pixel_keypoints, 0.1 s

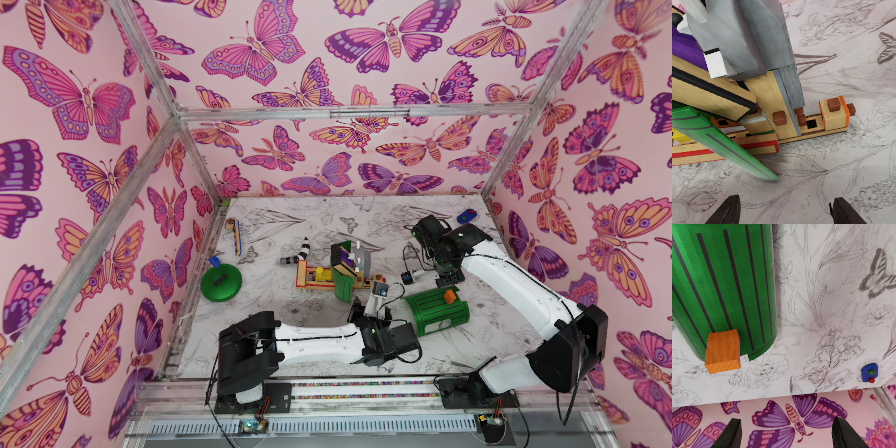R 304 136 791, 29 35 89, -25 -87 42, 51. L 84 220 788, -2 -37 93, 97 22 11, 54. Camera 888, -1 -62 -78

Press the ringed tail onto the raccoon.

R609567514616607494603569511 L532662490540617491512609486
